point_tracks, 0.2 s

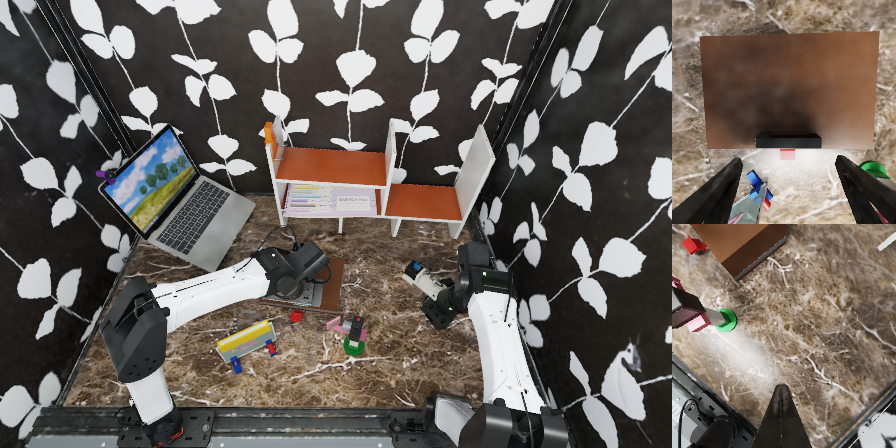R 209 200 790, -31 36 88, 71 -53 47, 0. L -104 176 867, 1 30 96, 99 12 -5, 96. Camera 882, 2 -65 -76
0: (456.0, 300.6, 0.684)
1: (421.9, 311.4, 0.785)
2: (426.8, 305.9, 0.794)
10: (289.5, 286.4, 0.752)
11: (318.3, 294.8, 0.864)
12: (274.2, 288.9, 0.870)

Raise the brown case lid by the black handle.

10: (290.5, 285.4, 0.765)
11: (319.5, 293.5, 0.876)
12: (276.2, 287.7, 0.884)
